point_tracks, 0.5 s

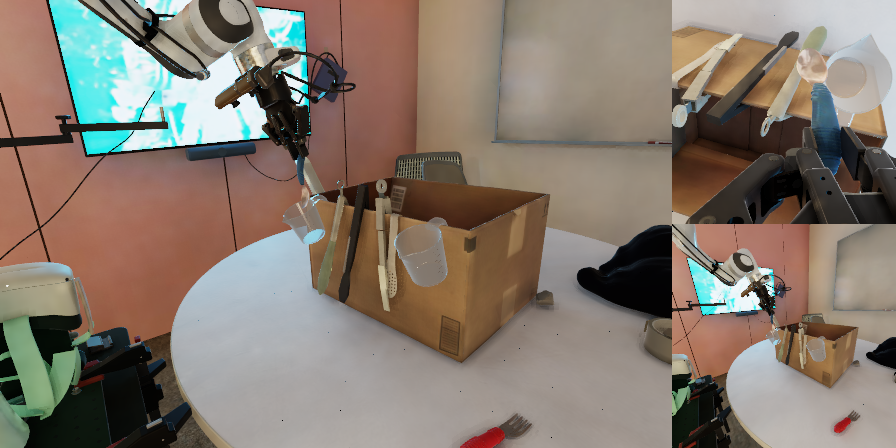R -81 -157 792, 39 88 28, -72 10 69, 25. Camera 460, -5 -96 -29
0: (275.5, 99.9, 0.758)
1: (305.8, 150.6, 0.776)
2: (292.6, 155.3, 0.807)

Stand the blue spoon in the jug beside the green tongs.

0: (272.0, 90.5, 0.767)
1: (298.7, 142.0, 0.801)
2: (294.5, 142.9, 0.818)
